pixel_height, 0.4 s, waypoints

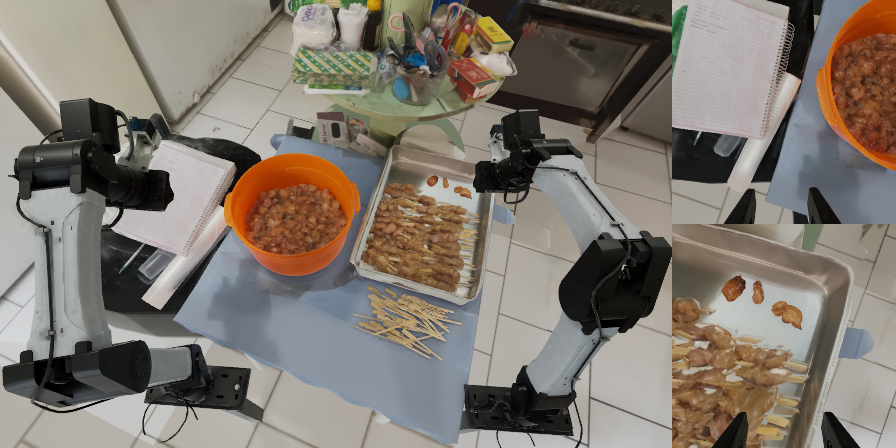R 365 686 548, 2 89 45, 100 -1 -3, 47. L -321 546 404, 1 88 48, 100 2 -6, 34. Camera 853, 1 85 53, 100 -1 0

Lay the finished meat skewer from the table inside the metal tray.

done
